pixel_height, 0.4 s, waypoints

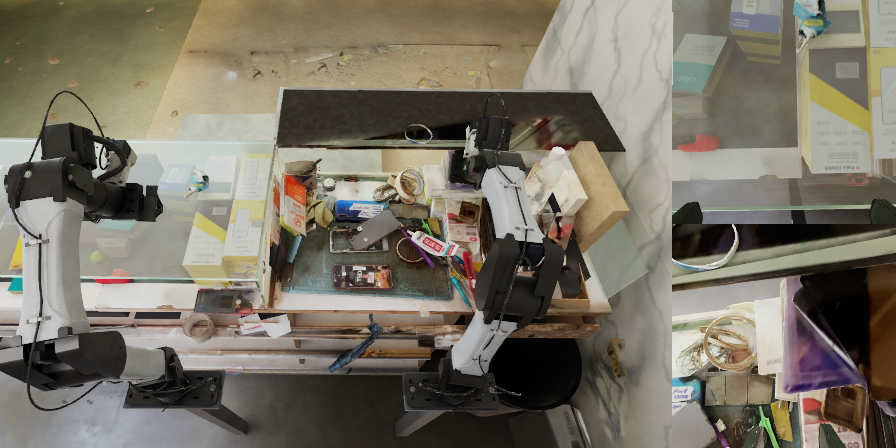R 321 711 646, 4 76 64, 99 3 -10, 31. L -396 616 456, 1 88 47, 100 -1 -1, 92. Camera 938, 1 83 56, 100 -1 0

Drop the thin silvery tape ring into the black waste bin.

R441133231521491495499 L136208322
